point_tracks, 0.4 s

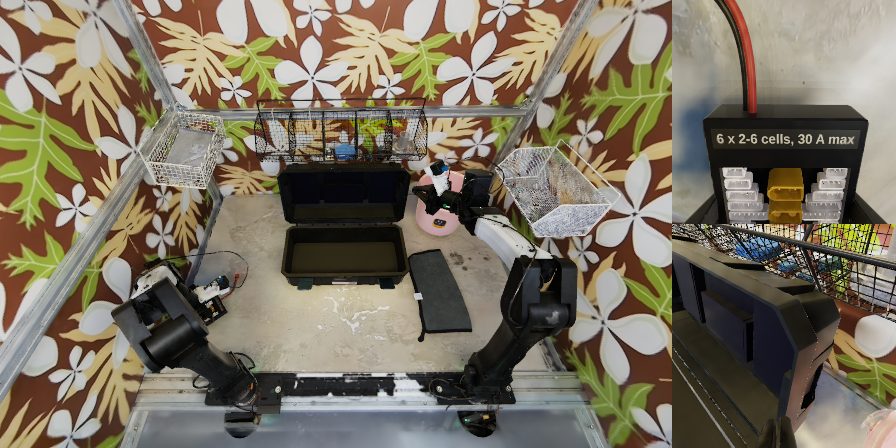R 253 -104 861, -65 -33 68, 72 -55 43, 0. L -406 276 850, 12 59 80, 63 58 -52, 67. Camera 874, -2 -62 -78
0: (452.5, 201.5, 0.780)
1: (414.6, 192.6, 0.857)
2: (418.4, 189.4, 0.866)
10: (183.4, 298.6, 0.754)
11: (210.7, 323.7, 0.828)
12: (200.1, 302.8, 0.873)

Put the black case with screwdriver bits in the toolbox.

0: (452.4, 201.5, 0.780)
1: (414.5, 192.6, 0.857)
2: (418.3, 189.5, 0.866)
10: (199.1, 268.6, 0.713)
11: (225.9, 291.8, 0.797)
12: (222.1, 279.3, 0.823)
